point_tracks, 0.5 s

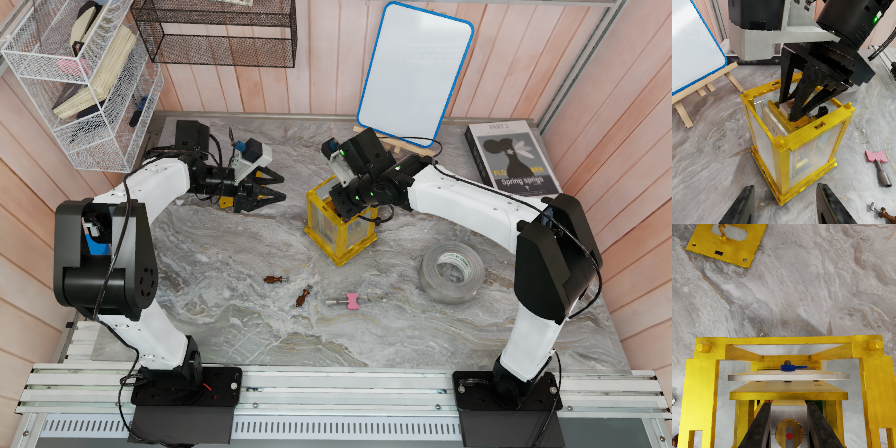R 10 -57 853, -39 4 92, 77 -53 35, 20. L -114 -73 811, 92 7 38, 15 84 -52, 39. Camera 839, 2 -54 -84
0: (367.1, 190.2, 0.743)
1: (333.5, 201.7, 0.846)
2: (348.0, 192.1, 0.860)
10: (217.9, 181.2, 0.765)
11: (280.6, 199.8, 0.795)
12: (278.5, 176.5, 0.826)

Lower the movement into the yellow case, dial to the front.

0: (367.1, 190.3, 0.743)
1: (331.9, 203.8, 0.845)
2: (350.5, 191.4, 0.863)
10: (217.9, 181.3, 0.765)
11: (280.6, 200.1, 0.795)
12: (278.5, 176.4, 0.826)
